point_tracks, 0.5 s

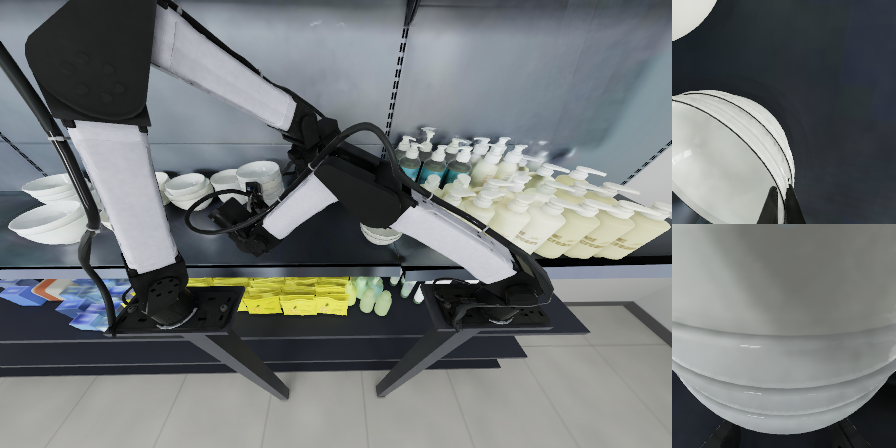R -223 -39 602, -12 -44 89, 99 -9 8, 53. L -72 -73 575, -1 50 87, 0 87 -50, 3. Camera 394, 1 -75 -67
0: (256.5, 229.1, 0.495)
1: (254.5, 212.7, 0.599)
2: (278.0, 210.7, 0.605)
10: (308.0, 171.1, 0.471)
11: (312.3, 203.2, 0.569)
12: (312.8, 197.2, 0.581)

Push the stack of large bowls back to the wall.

0: (258.9, 221.9, 0.512)
1: (259.6, 205.7, 0.617)
2: (281.9, 205.2, 0.619)
10: (308.1, 171.1, 0.471)
11: (312.3, 202.8, 0.570)
12: (312.8, 197.5, 0.580)
